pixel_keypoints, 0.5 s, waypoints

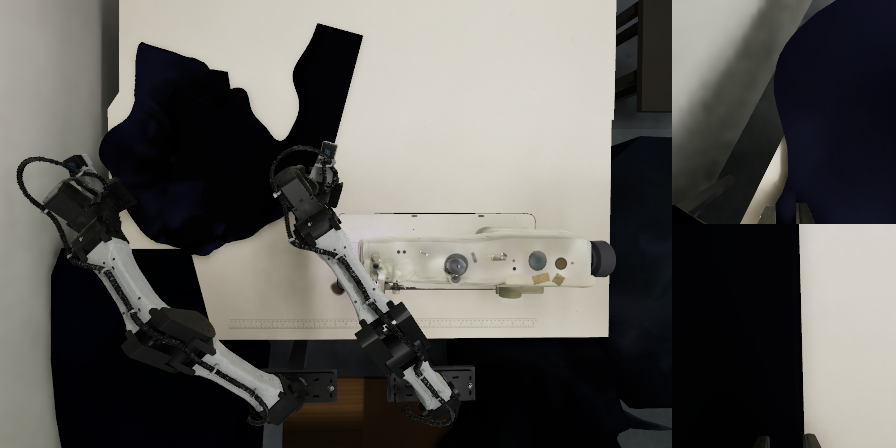R -30 -125 973, 13 -61 78, 96 26 5, 16. L -519 -91 963, -28 -52 81, 89 -46 1, 9. Camera 993, 2 2 -100

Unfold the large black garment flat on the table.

R480465483485420486494423484 L269479494281437494273444494
